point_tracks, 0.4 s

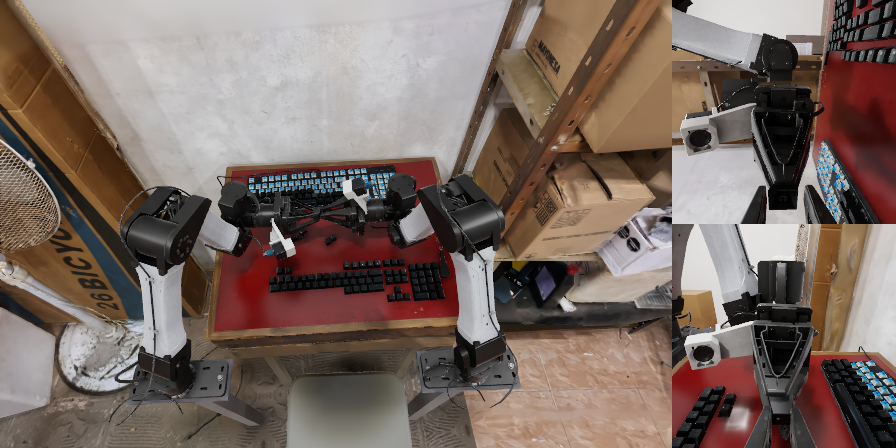R -26 -26 890, -100 6 -3, -7 -85 53, 14. L -52 -21 889, 100 -2 1, 1 55 83, 26. Camera 853, -1 -54 -84
0: (375.1, 210.1, 0.894)
1: (325.7, 219.2, 0.881)
2: (325.0, 207.3, 0.899)
10: (264.2, 216.1, 0.888)
11: (314.9, 220.5, 0.908)
12: (313.8, 209.4, 0.869)

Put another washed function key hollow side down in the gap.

0: (385.3, 215.6, 0.891)
1: (335.3, 221.9, 0.890)
2: (335.5, 212.1, 0.908)
10: (252.4, 219.6, 0.882)
11: (303.6, 221.9, 0.908)
12: (302.3, 209.2, 0.873)
